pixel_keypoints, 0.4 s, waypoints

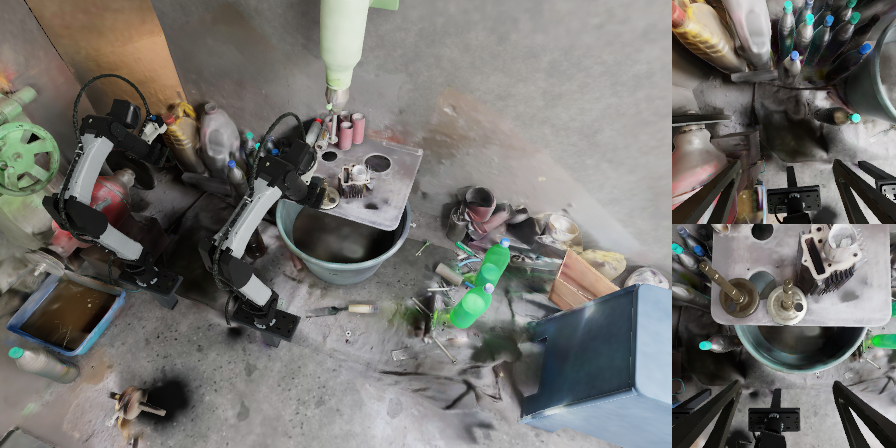R -88 -76 1114, 18 17 97, 93 28 -22, 93. L -568 -210 1231, 21 19 96, 92 30 -26, 91. Camera 1354, -1 -60 -80

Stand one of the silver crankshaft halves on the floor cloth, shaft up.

L336389500375413489356395499
